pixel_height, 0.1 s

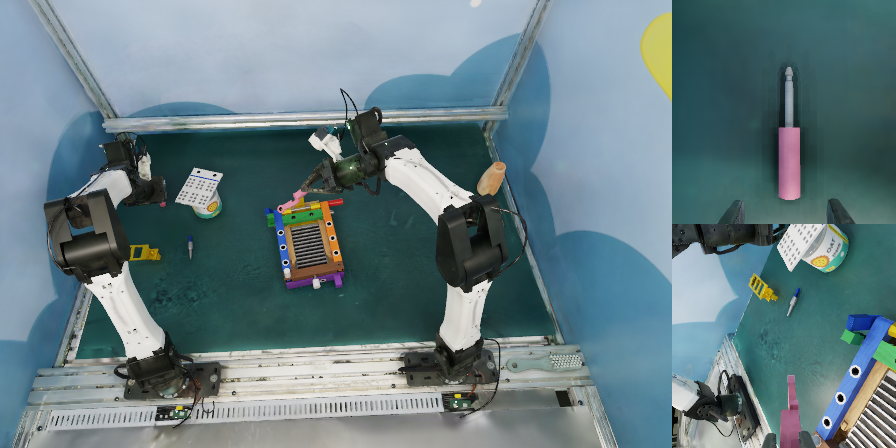R -62 719 552, -87 50 -4, 42 77 49, 10. L -497 889 661, -8 86 50, 98 -1 18, 42. Camera 946, 0 84 54, 100 0 0

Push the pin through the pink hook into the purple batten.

R308188227500500500490 L155197042500500500501
